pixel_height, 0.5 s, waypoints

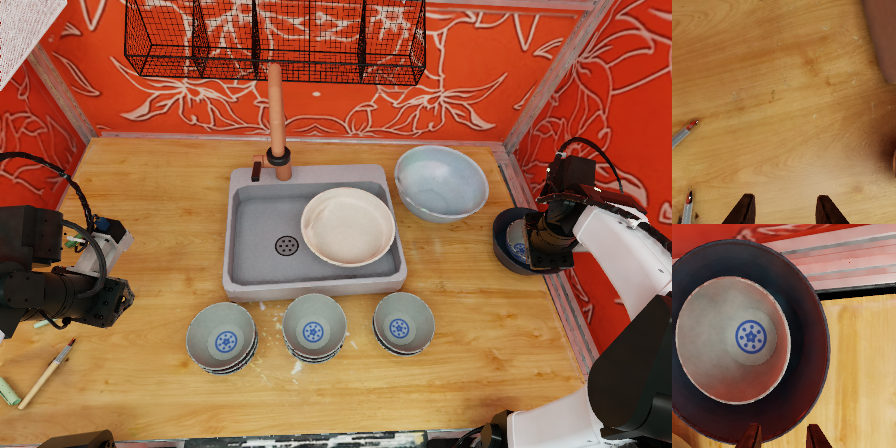R 436 595 354, 34 91 23, -2 26 -97, 26. L -314 572 229, 9 92 38, 98 0 -21, 34. Camera 717, 5 83 56, 100 -7 0

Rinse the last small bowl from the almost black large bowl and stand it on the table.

R546254115493517499501 L118297145500500500499
